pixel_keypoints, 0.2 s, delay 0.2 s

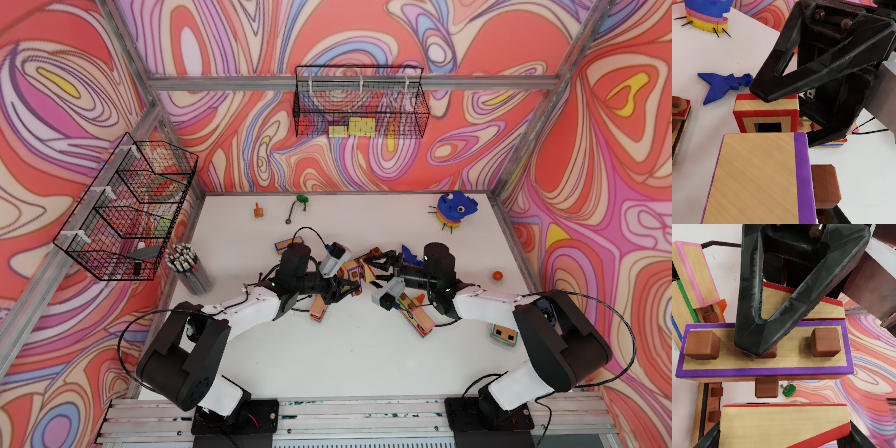R 88 123 839, -92 -10 37, -13 -83 -55, 63. L 43 152 831, 89 5 44, 37 47 -80, 43. Camera 891, 0 -63 -78

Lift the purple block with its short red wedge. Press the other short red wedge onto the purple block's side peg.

R578578495533575482532558508 L474588500518589521514582480
